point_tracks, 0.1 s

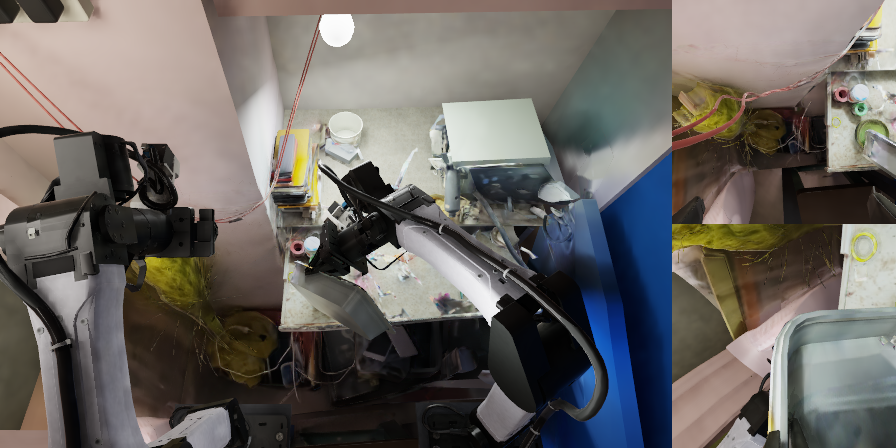R -44 84 703, -73 50 46, 68 46 57, 4. L -232 12 578, 4 1 100, 100 0 -4, 92. Camera 784, -2 -47 -88
0: (362.0, 238.4, 0.647)
1: (307.2, 267.5, 0.696)
2: (316.5, 272.7, 0.710)
10: (137.1, 233.0, 0.459)
11: (218.3, 231.7, 0.576)
12: (145.2, 231.8, 0.581)

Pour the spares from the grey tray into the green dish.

0: (361.6, 233.7, 0.654)
1: (305.9, 264.6, 0.696)
2: (313.3, 269.3, 0.707)
10: (137.0, 232.9, 0.458)
11: (218.3, 231.5, 0.576)
12: (145.1, 231.7, 0.581)
